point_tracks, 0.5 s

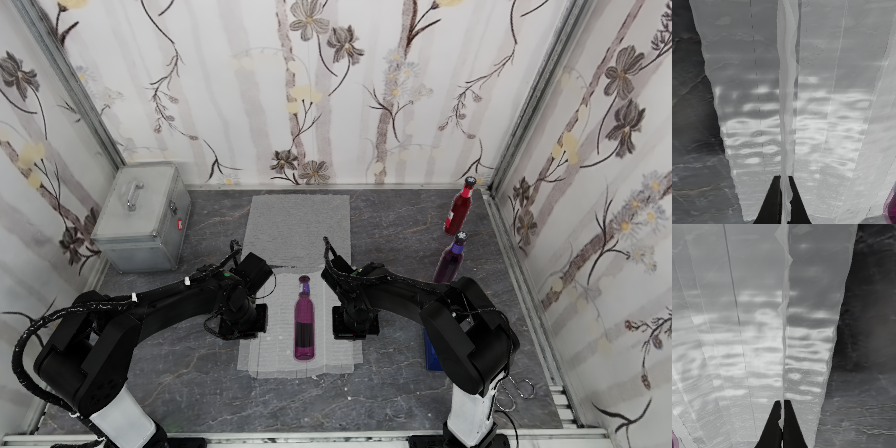R 35 267 905, -9 65 75, 100 4 9, 2. L -192 259 896, 11 62 78, 99 -10 -6, 4. Camera 891, 1 -63 -78
0: (357.7, 312.5, 0.815)
1: (346.2, 336.6, 0.904)
2: (355.4, 336.7, 0.906)
10: (238.2, 312.1, 0.802)
11: (259.1, 334.1, 0.895)
12: (248.9, 335.0, 0.896)

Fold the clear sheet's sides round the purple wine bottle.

0: (359.5, 310.9, 0.808)
1: (348.6, 334.4, 0.899)
2: (357.0, 334.6, 0.901)
10: (234.1, 314.3, 0.801)
11: (252.3, 337.2, 0.894)
12: (243.9, 337.7, 0.894)
